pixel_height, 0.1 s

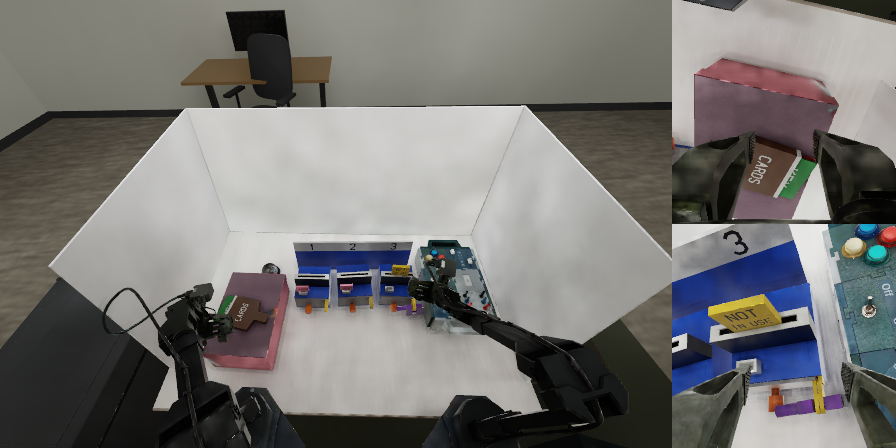R 257 821 505, -10 67 74, 95 29 -14, 65. L -361 781 313, -2 100 9, -99 0 -16, 49. Camera 1010, -2 72 69, 100 3 0

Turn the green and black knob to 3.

R433287194470506511501 L215341228500500500501
